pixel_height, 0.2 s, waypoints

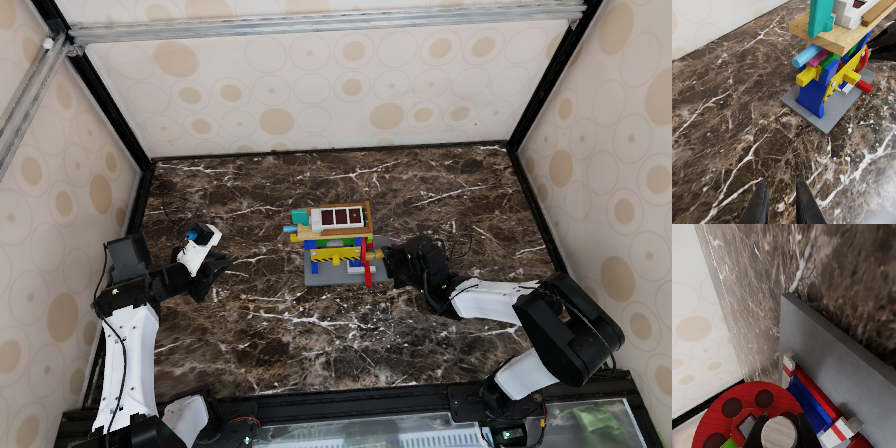R 124 857 466, -42 56 71, 7 80 -59, 15. L -233 726 376, 59 53 61, 72 0 -69, 19. Camera 927, 0 84 54, 100 0 0

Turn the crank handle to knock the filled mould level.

R377261056514494512498 L223261202501501500500
